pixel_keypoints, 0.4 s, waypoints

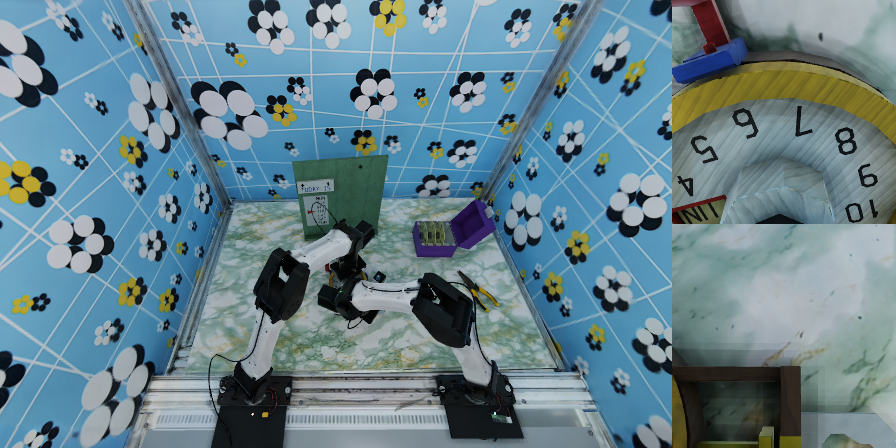R 113 262 909, 40 16 90, 76 49 -42, 15. L 41 186 934, 3 63 78, 85 -42 31, 20. Camera 893, -2 -64 -77

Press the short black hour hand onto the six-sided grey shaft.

R522623499531615495536621502 L512552500514577499510583501
